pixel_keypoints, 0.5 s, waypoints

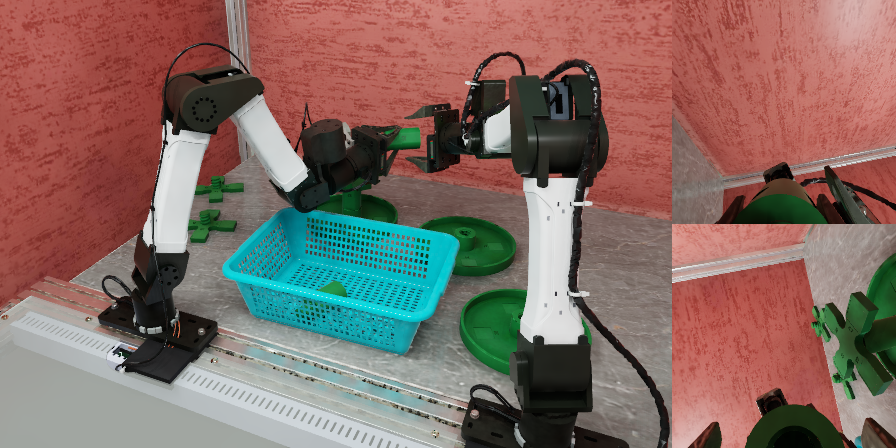R 151 -170 1105, -66 -13 74, 7 97 24, 77. L 114 -167 1107, 70 -47 54, -2 -76 -65, 40. Camera 618, -1 -87 -49

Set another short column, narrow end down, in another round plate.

R626374500575351505576393496 L516411500558367512558380489
